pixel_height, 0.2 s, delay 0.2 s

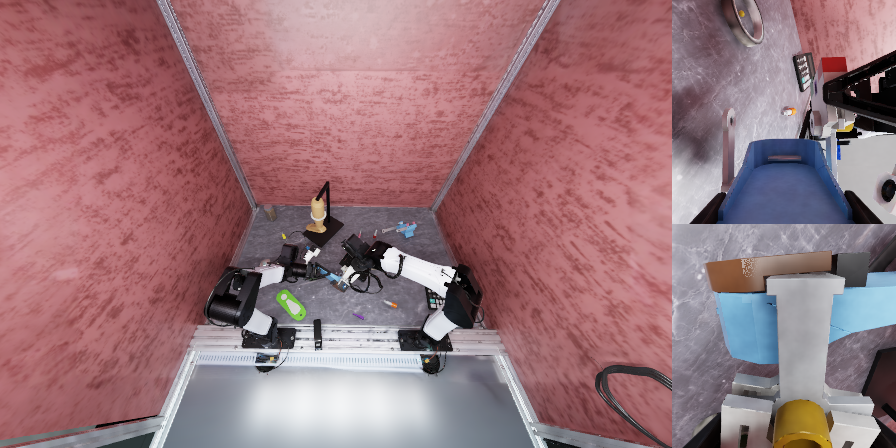R 70 743 370, -26 93 25, -79 -35 51, 74. L -36 764 357, 96 28 -2, 27 -92 -28, 68. Camera 873, 1 77 64, 100 -1 0

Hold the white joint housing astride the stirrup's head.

R353268156501499501501 L326275108498501500459
